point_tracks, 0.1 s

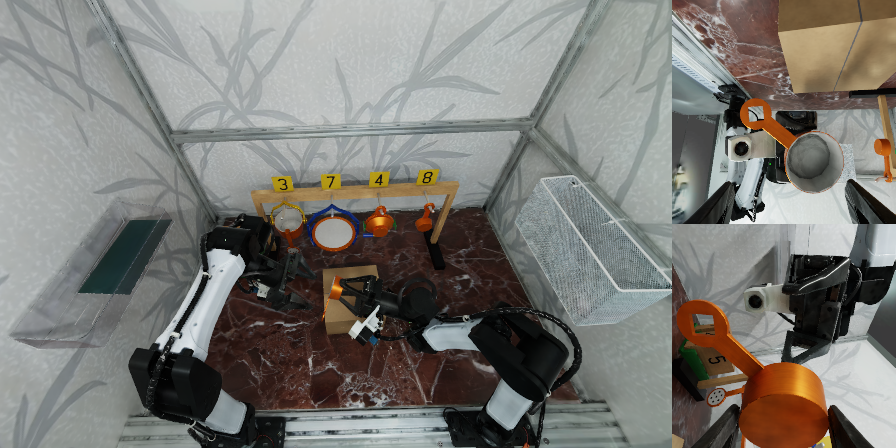R 15 165 698, -95 -30 1, 19 -64 -74, 58. L -65 161 667, 78 47 40, 9 -73 68, 77. Camera 869, -3 -65 -76
0: (387.4, 303.5, 0.697)
1: (338.9, 296.2, 0.726)
2: (345.4, 281.7, 0.669)
10: (265.0, 270.6, 0.619)
11: (312.1, 273.5, 0.700)
12: (305.7, 309.6, 0.634)

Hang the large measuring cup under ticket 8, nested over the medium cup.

0: (392.5, 298.8, 0.702)
1: (347.1, 283.9, 0.725)
2: (351.5, 274.3, 0.704)
10: (265.1, 270.5, 0.619)
11: (312.2, 273.3, 0.701)
12: (305.7, 309.7, 0.634)
